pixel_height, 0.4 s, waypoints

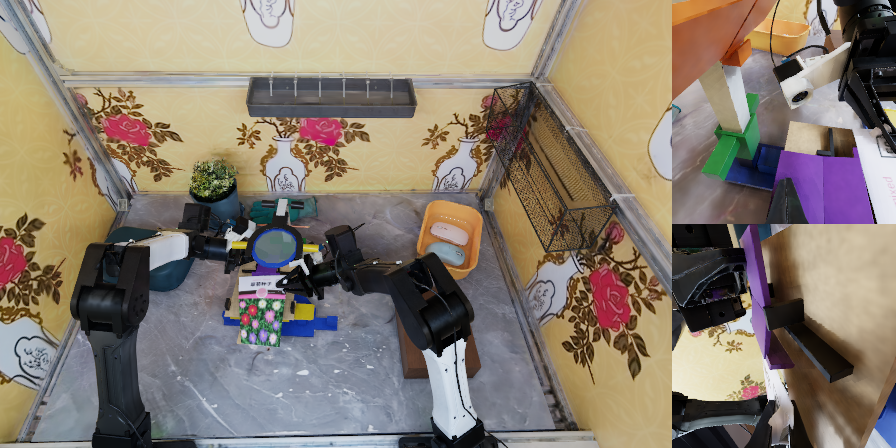R -118 803 483, -94 34 -7, 34 93 -16, 9. L -178 803 573, 93 35 11, 12 -2 -99, 0. Camera 902, 1 76 65, 100 -1 0

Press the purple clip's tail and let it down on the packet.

R285283088503506496495 L262256095499498502500
